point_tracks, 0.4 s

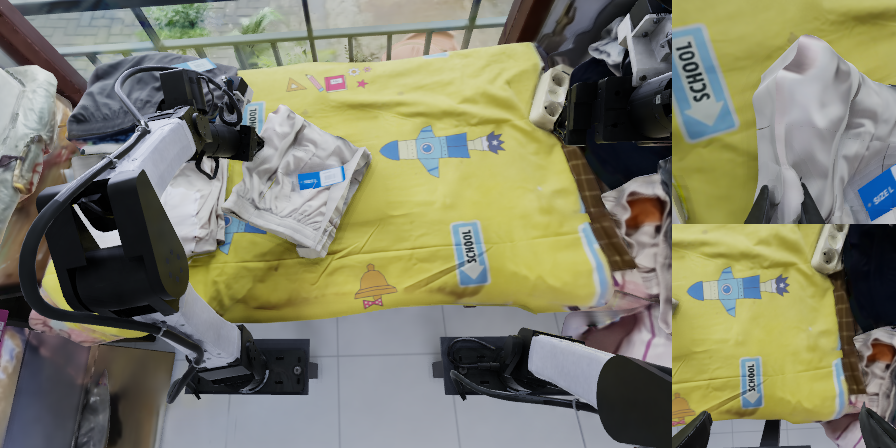R 325 -122 454, 10 -10 99, 99 0 -10, 92. L -164 -165 762, 40 -15 91, 91 19 -37, 15. Camera 724, -9 -38 -92
0: (683.1, 101.9, 0.336)
1: (553.9, 125.7, 0.460)
2: (651.6, 123.0, 0.449)
10: (215.1, 140.4, 0.653)
11: (262.9, 144.6, 0.755)
12: (248.5, 142.6, 0.768)

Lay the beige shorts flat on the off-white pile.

0: (683.2, 101.8, 0.336)
1: (554.0, 125.5, 0.460)
2: (651.6, 122.8, 0.449)
10: (214.7, 131.2, 0.620)
11: (258.2, 136.0, 0.728)
12: (249.4, 134.8, 0.734)
